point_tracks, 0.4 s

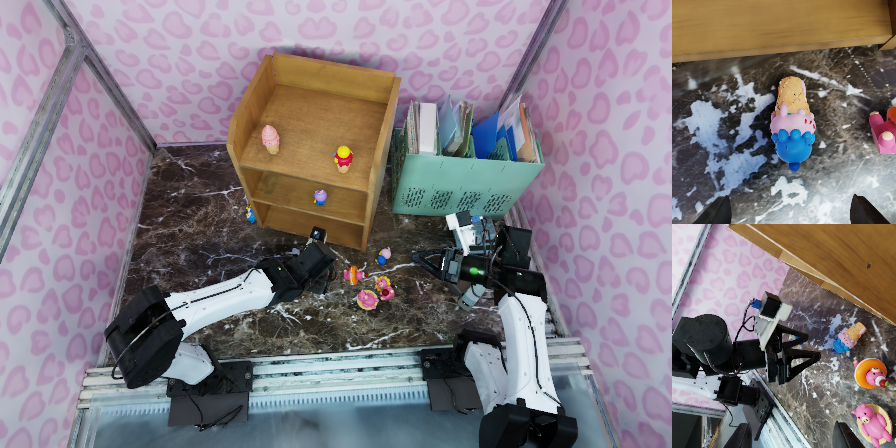R 182 72 795, -90 -18 40, 41 0 91, 43. L -57 117 941, 18 -3 98, 95 28 -16, 64. Camera 972, -1 -47 -88
0: (478.9, 270.2, 0.747)
1: (417.4, 258.5, 0.766)
2: (423.2, 256.1, 0.823)
10: (301.0, 278.2, 0.823)
11: (329.2, 274.9, 0.934)
12: (298.6, 264.9, 0.948)

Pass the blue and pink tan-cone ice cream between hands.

0: (478.9, 270.1, 0.747)
1: (417.3, 258.5, 0.766)
2: (423.2, 256.0, 0.824)
10: (308.4, 271.0, 0.853)
11: (335.4, 267.9, 0.963)
12: (307.5, 259.2, 0.978)
